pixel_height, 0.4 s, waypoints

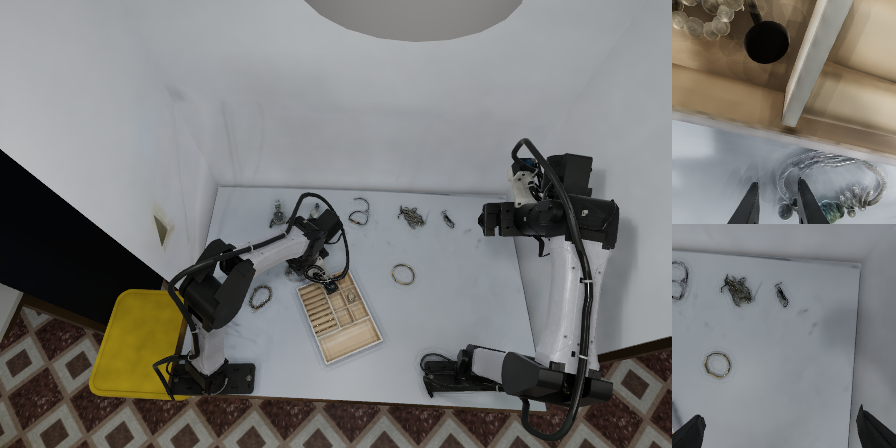R 348 673 369, -3 88 48, 100 2 4, 92. L -91 966 389, -11 98 14, -76 1 -65, 22. Camera 980, -1 88 47, 100 1 0

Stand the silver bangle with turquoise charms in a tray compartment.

R505220307 L306264013500500501478
